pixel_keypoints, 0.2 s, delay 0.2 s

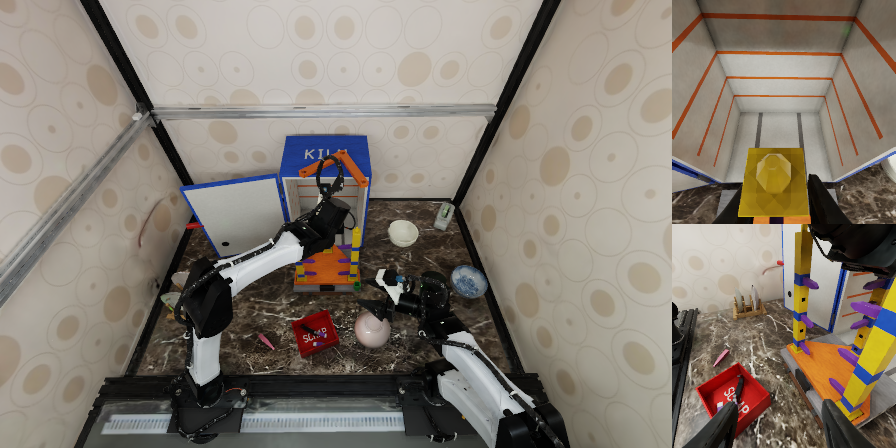R 82 185 776, -91 -16 39, 39 -68 62, 59. L -27 -33 888, 2 -38 93, 100 0 -2, 37. Camera 907, 0 -64 -77

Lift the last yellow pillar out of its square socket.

R574619497525619496535579500 L489506499495483500487483498
